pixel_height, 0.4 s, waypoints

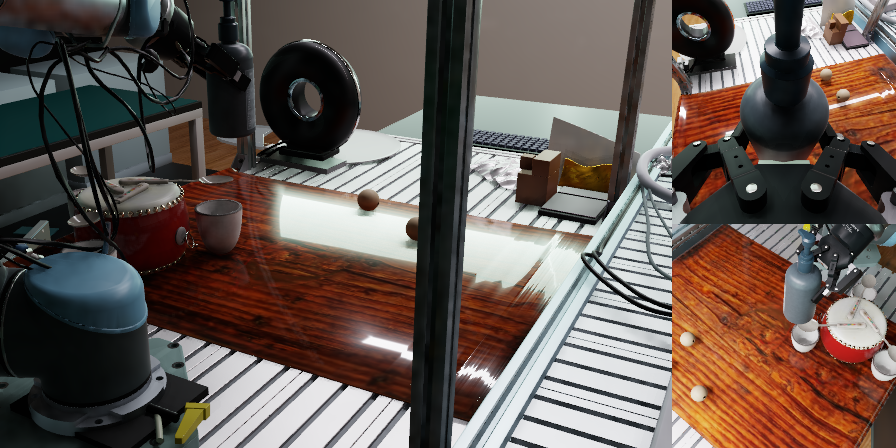R -164 232 1193, 56 62 55, 70 0 -71, 72. Camera 507, 0 37 93, 100 0 0

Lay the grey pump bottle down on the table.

R310168131499523500460
